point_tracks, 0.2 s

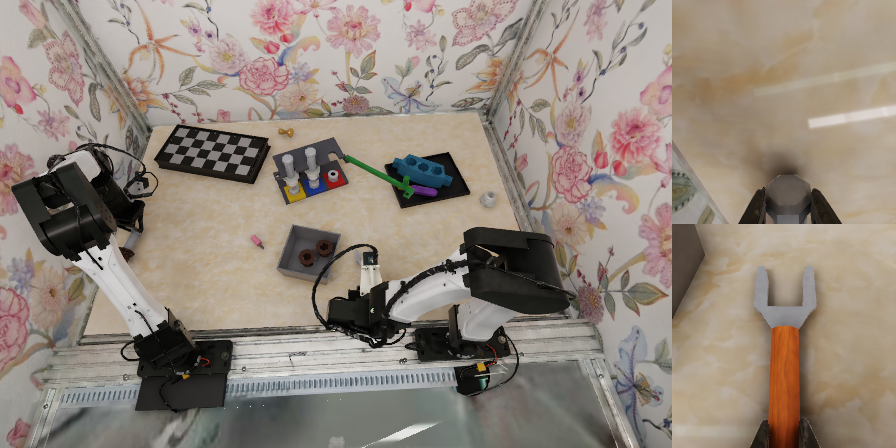R 76 159 863, -2 -17 98, 100 -3 2, 16. L -541 12 959, -1 59 81, 99 14 -9, 27. Camera 834, -3 -53 -85
0: (373.6, 310.2, 0.745)
1: (359.9, 290.0, 0.863)
2: (374.7, 289.5, 0.864)
10: (112.5, 199.6, 0.862)
11: (142.9, 229.6, 0.957)
12: (126.5, 227.1, 0.961)

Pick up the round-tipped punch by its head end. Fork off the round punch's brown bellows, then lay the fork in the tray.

0: (381.8, 307.7, 0.726)
1: (364.7, 286.4, 0.841)
2: (372.9, 286.5, 0.844)
10: (105.6, 194.6, 0.826)
11: (132.4, 223.0, 0.927)
12: (125.0, 221.7, 0.928)
